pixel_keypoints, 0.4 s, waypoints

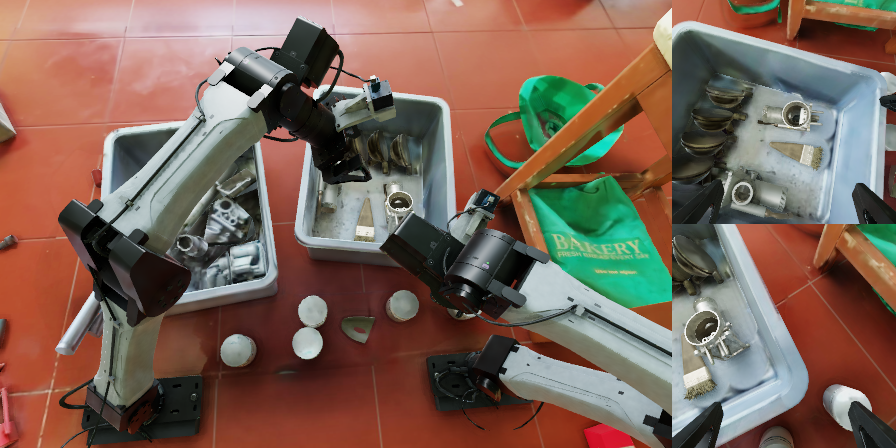R 197 42 588, 28 -17 94, 87 47 -17, 93. L 40 -120 583, 64 25 72, 16 88 -45, 94. Camera 719, 5 -38 -92

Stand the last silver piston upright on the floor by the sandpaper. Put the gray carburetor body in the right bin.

R616567498583510498645560497 L477352519529444512517365520
